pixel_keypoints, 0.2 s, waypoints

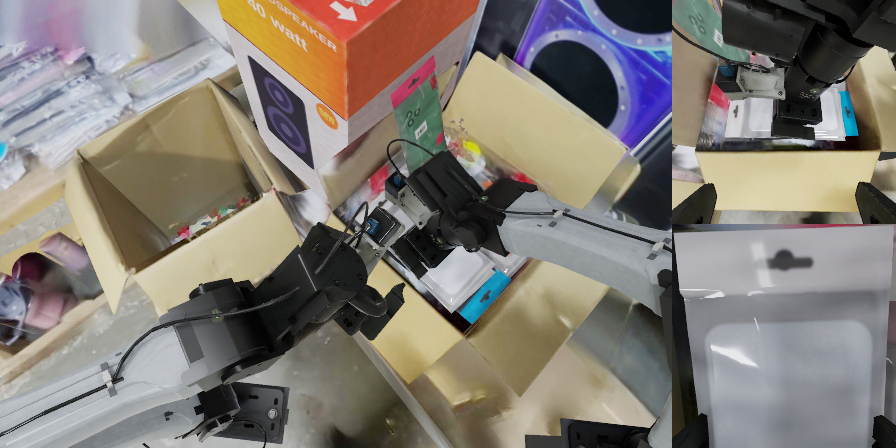R 143 25 798, -20 16 97, 72 -64 25, 91. L 46 53 610, 56 -24 79, 70 65 -30, 92. Camera 1200, -3 -39 -92

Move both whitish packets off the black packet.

R615507502567549506603498498 L480613501567606501505519500
